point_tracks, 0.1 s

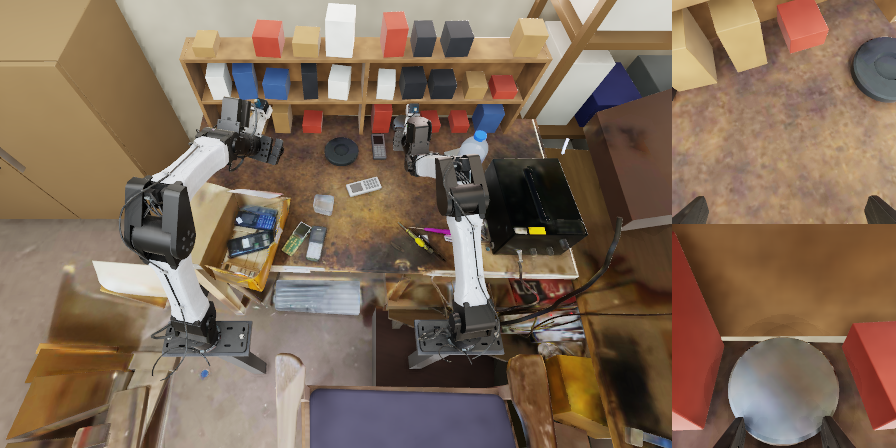R 234 -313 1176, 1 -61 80, 100 0 0, 47. L -196 -218 983, 24 -18 95, 93 33 -17, 94. Camera 918, 0 -47 -88
0: (412.0, 145.5, 1.080)
1: (396.0, 130.1, 1.176)
2: (416.0, 130.1, 1.176)
10: (245.0, 144.4, 0.868)
11: (284.3, 151.7, 0.973)
12: (247.8, 140.0, 0.992)

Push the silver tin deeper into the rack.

0: (412.1, 146.9, 1.081)
1: (391.1, 132.3, 1.178)
2: (419.9, 132.1, 1.179)
10: (245.0, 144.4, 0.868)
11: (284.4, 151.8, 0.973)
12: (247.6, 140.0, 0.992)
